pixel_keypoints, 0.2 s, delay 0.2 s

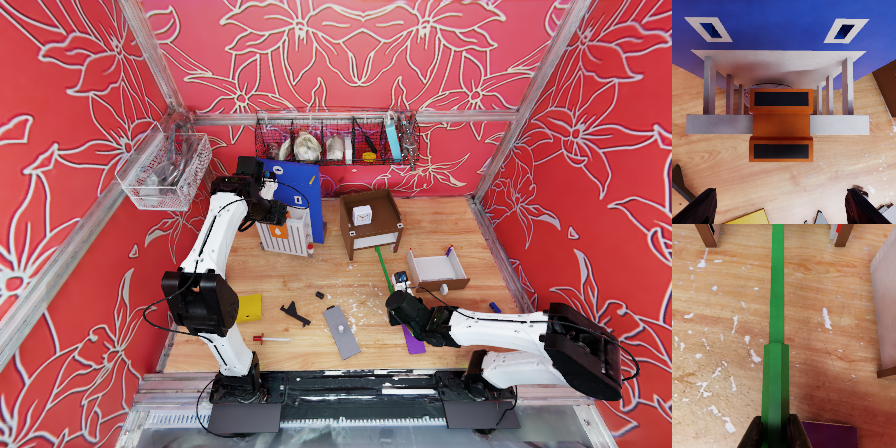R 187 243 852, -13 -7 99, 98 -15 12, 16. L -198 -19 824, 10 24 97, 98 13 -14, 78. Camera 862, -1 -66 -75

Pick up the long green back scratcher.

R571623523552603520558600519 L420473500452494499419487501
